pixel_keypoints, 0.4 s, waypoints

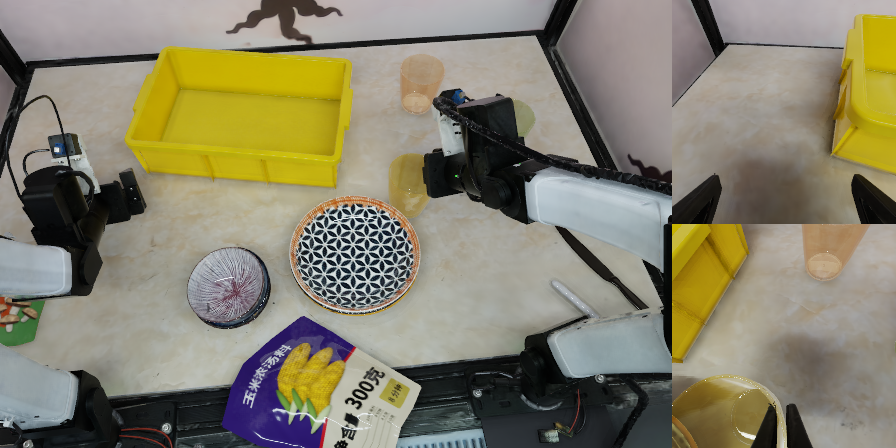R 161 -96 785, -26 -21 94, 96 -19 22, 8. L -388 -71 787, -22 -55 81, 97 -19 13, 93. Camera 715, 0 -51 -86

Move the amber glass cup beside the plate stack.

R642417480596408483607405481 L250495500
